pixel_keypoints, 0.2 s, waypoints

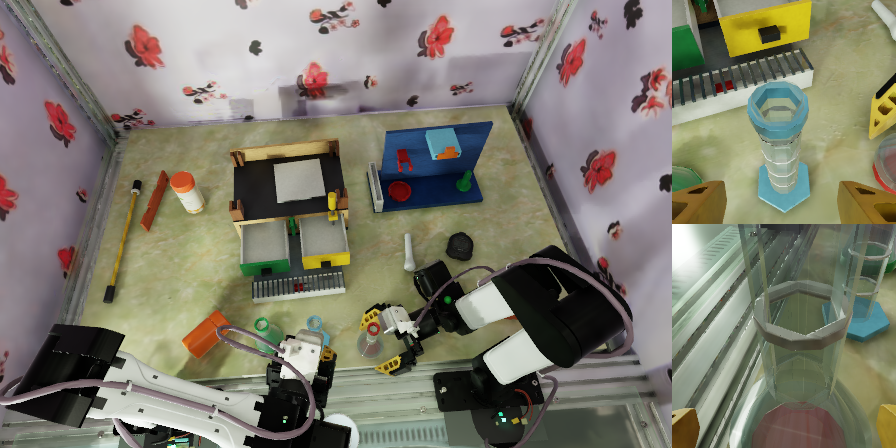R 74 245 806, -88 45 14, -33 -79 51, 77. L -46 223 719, 19 -46 86, 98 19 -12, 49. Camera 841, -2 -52 -85

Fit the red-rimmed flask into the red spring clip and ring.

R590643501544713505528648500 L455771500492691500457679500
